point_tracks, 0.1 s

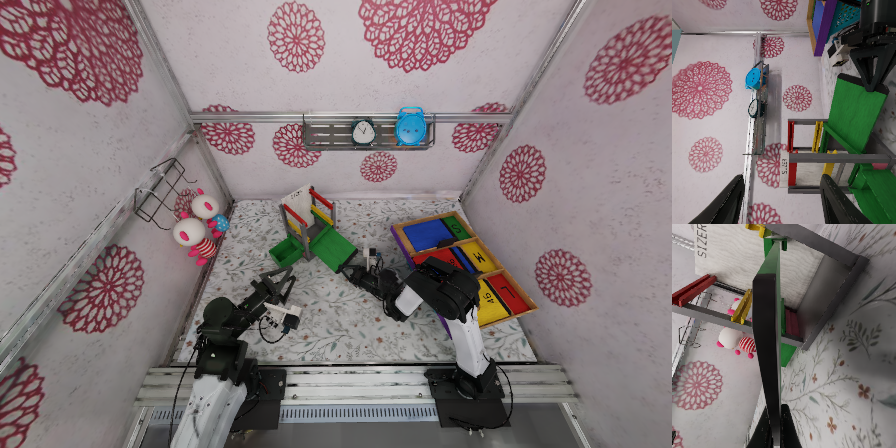R 21 159 815, -84 -36 41, 26 41 88, 6. L -127 139 614, 66 -58 47, 0 63 77, 60. Camera 800, 0 -64 -77
0: (372.0, 283.7, 0.765)
1: (341.1, 267.2, 0.803)
2: (342.8, 268.9, 0.826)
10: (252.2, 308.6, 0.557)
11: (291.5, 281.6, 0.645)
12: (286.8, 268.1, 0.583)

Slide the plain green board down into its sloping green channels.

0: (369.5, 281.5, 0.770)
1: (339.1, 265.4, 0.811)
2: (340.5, 266.7, 0.829)
